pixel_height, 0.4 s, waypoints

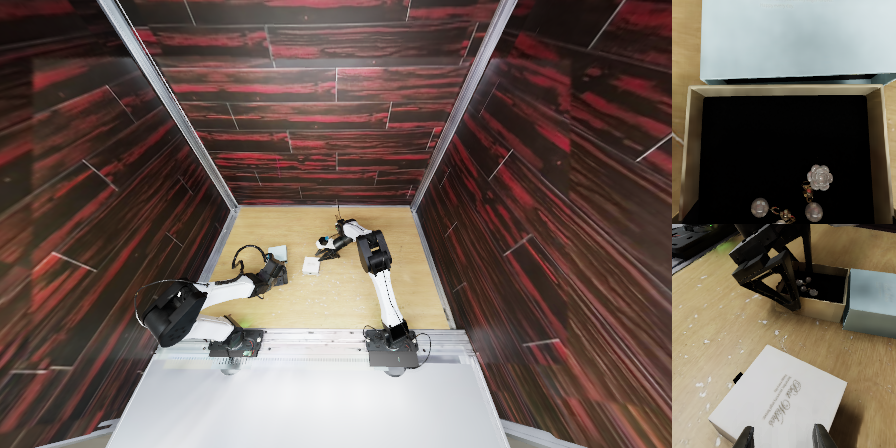R -87 818 451, -83 39 -40, -43 1 90, 33. L -297 871 378, -9 82 56, 99 0 15, 88. Camera 893, 0 78 63, 100 1 0

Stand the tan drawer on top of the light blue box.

R319257072499500499499 L274275049500499500498
